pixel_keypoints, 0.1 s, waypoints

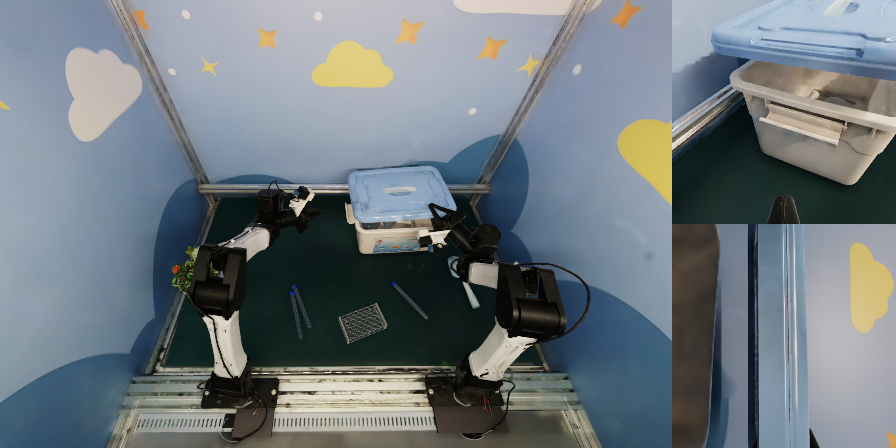R 305 -49 866, -56 -72 41, -2 -48 -88, 15. L -60 -40 930, 84 -19 50, 48 68 -55, 0. Camera 884, 0 -64 -77

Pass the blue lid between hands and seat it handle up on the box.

R620521525592486526593481543 L450492500484485500481480500
